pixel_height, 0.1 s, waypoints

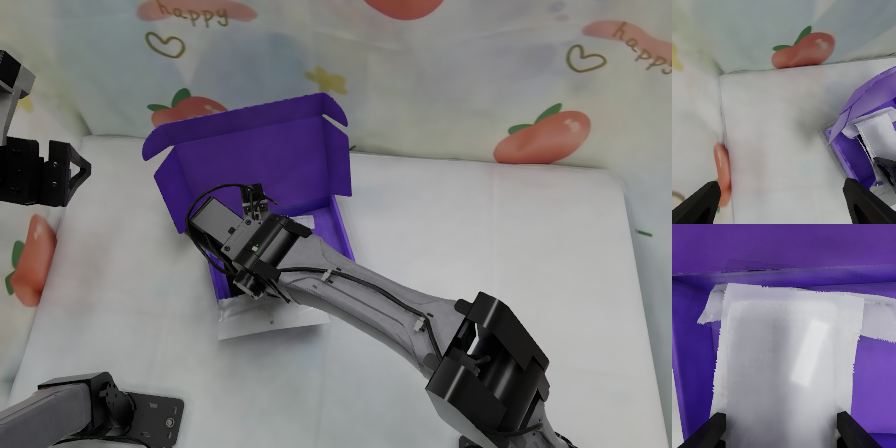R -109 714 221, -14 95 29, 97 7 24, 68. L -344 495 278, 11 85 51, 98 -2 -18, 92. Camera 786, 0 93 38, 100 0 0

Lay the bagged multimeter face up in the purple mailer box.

R269251142492516515459 L059163301521519491500
